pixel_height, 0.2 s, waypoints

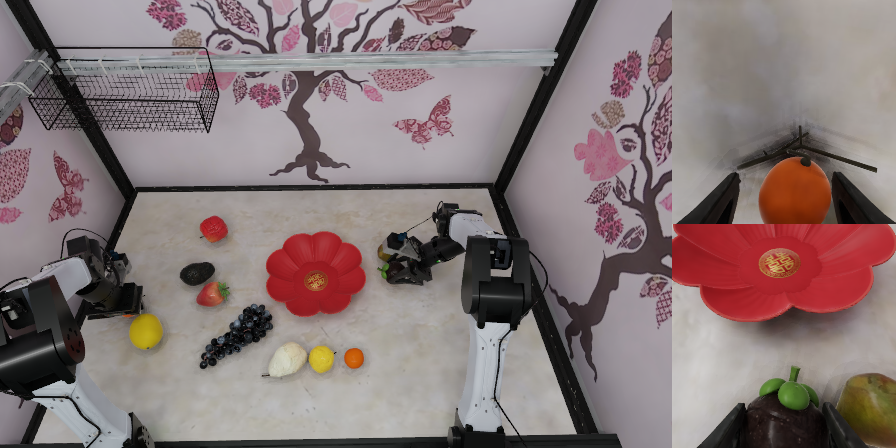R 144 848 545, -75 66 0, 0 1 100, 57. L -509 868 446, -3 98 17, 99 1 14, 65. Camera 889, 0 77 64, 100 0 0

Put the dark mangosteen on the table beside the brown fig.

R392273031500499498513 L129308022502501499460
